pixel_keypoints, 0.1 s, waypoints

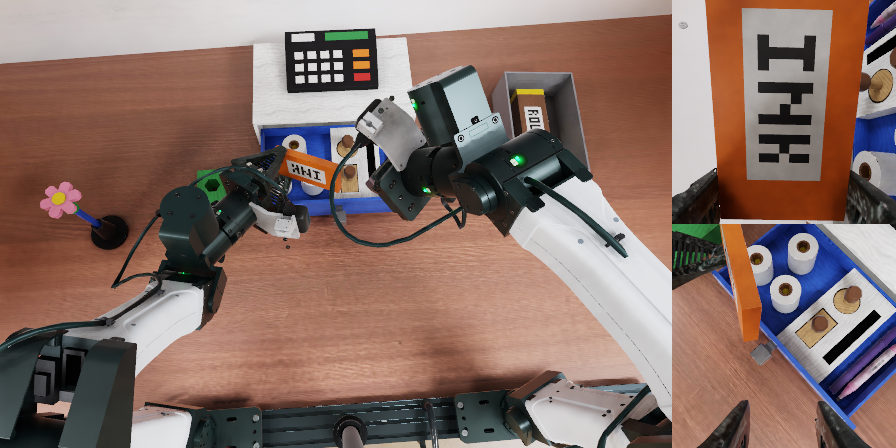R 62 -66 606, -44 -6 89, 63 -73 26, 31. L -82 -87 676, 58 -69 43, 7 57 82, 53. Camera 786, 0 -32 -95

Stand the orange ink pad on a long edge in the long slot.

R602422500535447501556410499 L427498510489429458491417499
